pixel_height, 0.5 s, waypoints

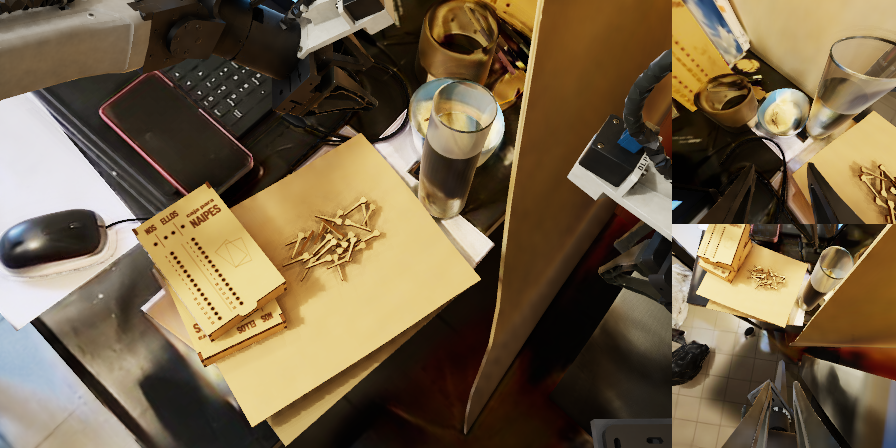R 212 527 221, -40 87 29, 57 0 82, 24. L 26 642 465, 81 59 3, 5 -3 -100, 49. Camera 748, 0 90 43, 100 0 0

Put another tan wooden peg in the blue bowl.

R624260221500500499501 L346066131502498499501
